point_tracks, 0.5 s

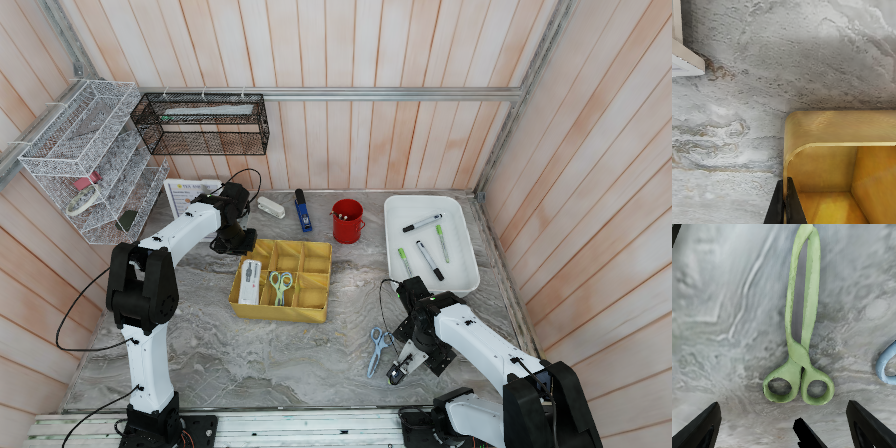R 207 313 828, 9 61 79, -68 -54 50, 89. L -264 81 977, 3 48 88, 100 5 -6, 3. Camera 878, 0 -64 -77
0: (426.8, 335.2, 0.734)
1: (439.4, 369.4, 0.801)
2: (403.4, 336.6, 0.855)
10: (231.8, 233.1, 0.871)
11: (248.1, 252.2, 0.976)
12: (240.3, 251.8, 0.977)

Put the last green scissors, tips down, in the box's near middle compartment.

0: (423.9, 341.3, 0.759)
1: (437.0, 374.9, 0.824)
2: (401.3, 343.6, 0.879)
10: (231.9, 235.0, 0.872)
11: (247.0, 254.7, 0.976)
12: (240.1, 254.2, 0.977)
